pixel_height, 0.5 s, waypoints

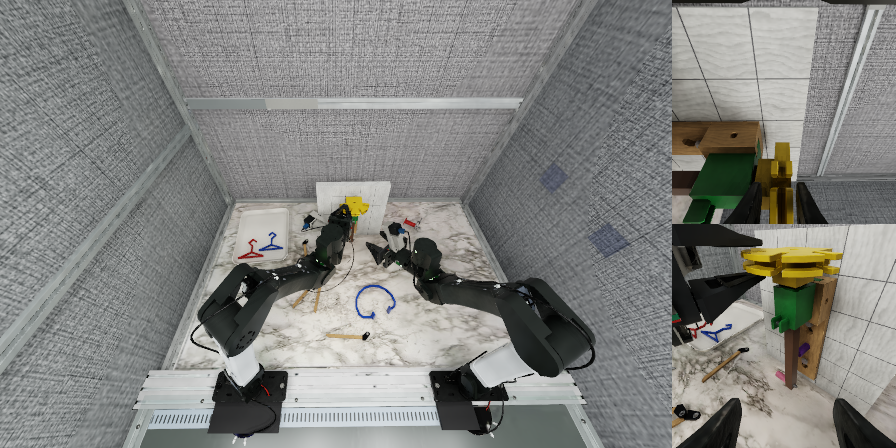R 135 619 447, -65 17 74, 75 0 66, 67. L 30 545 513, 23 -2 97, 0 -100 -2, 26. Camera 796, 0 77 64, 100 0 0

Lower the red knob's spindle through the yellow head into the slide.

R395248118473500452480 L343217251500500500501
